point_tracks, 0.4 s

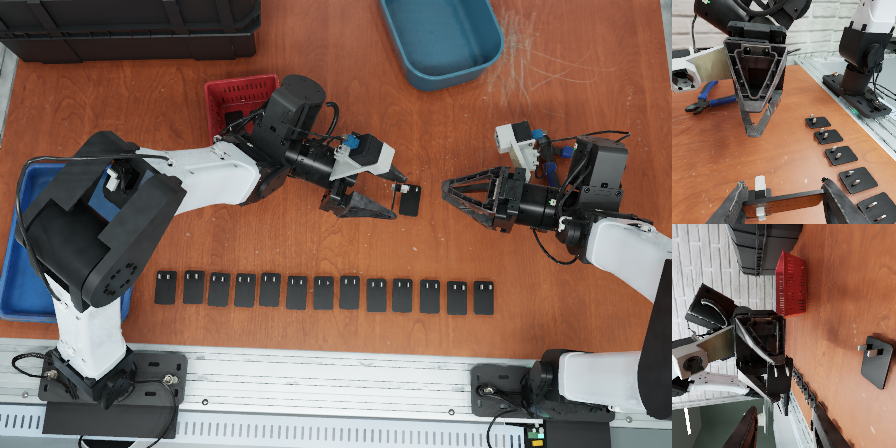R 161 -46 787, -95 -20 24, 19 26 95, 38. L 79 -39 790, 92 35 17, -30 91 -29, 49. Camera 855, 2 -26 -96
0: (542.6, 207.4, 0.758)
1: (452.6, 184.2, 0.760)
2: (452.4, 197.3, 0.815)
10: (312.6, 163.5, 0.770)
11: (385.9, 218.4, 0.780)
12: (399.3, 173.6, 0.801)

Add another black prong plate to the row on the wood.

0: (530.9, 208.8, 0.765)
1: (442.9, 187.3, 0.756)
2: (440.0, 200.2, 0.812)
10: (312.2, 162.9, 0.774)
11: (385.9, 216.4, 0.778)
12: (400.0, 175.5, 0.794)
